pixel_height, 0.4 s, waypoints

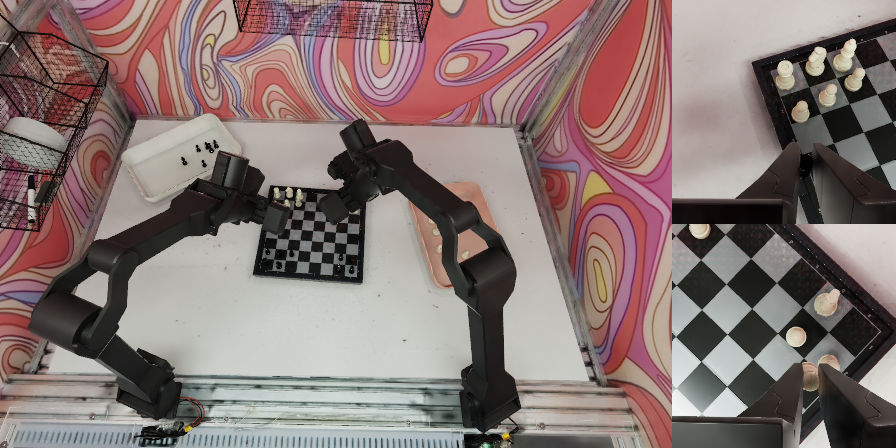R 47 761 514, -22 93 28, 78 0 63, 6. L -159 754 496, 26 78 57, 91 0 -41, 5. Camera 848, 1 86 51, 100 -2 0

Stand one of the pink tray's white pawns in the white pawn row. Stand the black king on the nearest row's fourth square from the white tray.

R332197071500499500494 L292242095500529500495
